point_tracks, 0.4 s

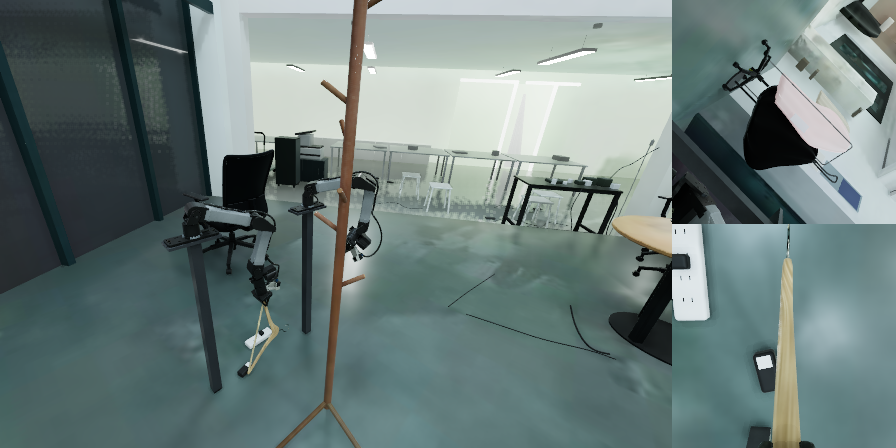R -378 427 1529, 8 85 52, 75 29 -59, 12. L 19 157 1488, -48 59 -65, 51 -42 -76, 59. Camera 1417, 5 -92 -38
0: (260.3, 287.4, 1.467)
1: (263.4, 302.6, 1.539)
2: (267.0, 305.3, 1.520)
10: (350.0, 239.8, 1.565)
11: (343.7, 251.6, 1.458)
12: (335.8, 256.8, 1.518)

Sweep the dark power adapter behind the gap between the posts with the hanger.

0: (260.6, 289.0, 1.457)
1: (263.9, 304.7, 1.525)
2: (266.2, 306.5, 1.513)
10: (350.0, 239.8, 1.565)
11: (343.7, 251.6, 1.457)
12: (335.7, 256.8, 1.518)
